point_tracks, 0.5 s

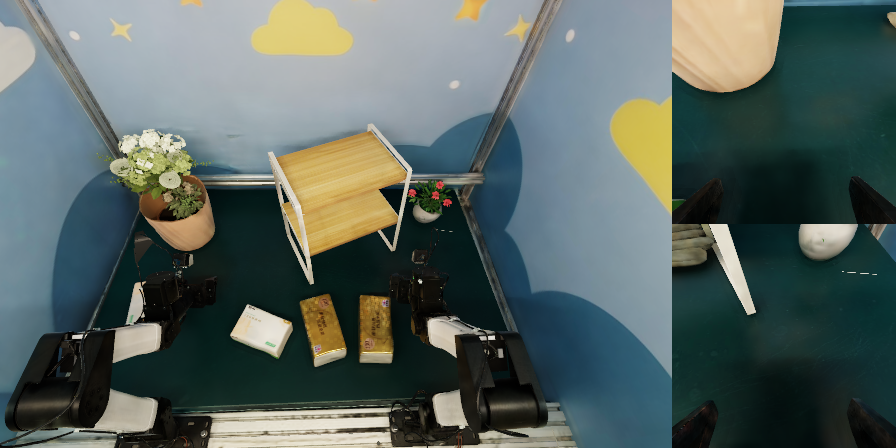R 219 156 946, 6 -27 96, 100 5 -5, 91. L -391 159 934, 2 -32 95, 100 2 -1, 92. Camera 893, 3 -62 -79
0: (420.5, 299.0, 0.830)
1: (393.1, 277.4, 0.948)
2: (432.5, 279.7, 0.943)
10: (177.4, 303.6, 0.821)
11: (217.2, 280.7, 0.934)
12: (177.7, 279.8, 0.935)

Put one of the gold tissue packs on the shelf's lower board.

0: (403.7, 342.7, 0.732)
1: (381.1, 303.9, 0.846)
2: (425.2, 311.9, 0.833)
10: (119.6, 338.3, 0.726)
11: (171.5, 310.0, 0.842)
12: (127.4, 308.9, 0.841)
